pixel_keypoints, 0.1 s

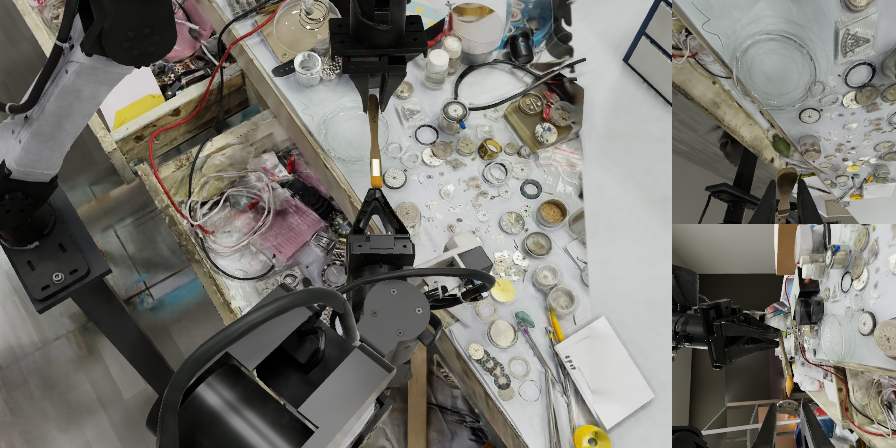R 42 -21 802, 0 -85 53, -2 53 85, 16. L 43 -140 851, 1 69 73, 100 -5 4, 13. Camera 823, 0 -44 -90

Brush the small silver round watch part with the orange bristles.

R543622500540458502538482498 L541177504549319501525321502
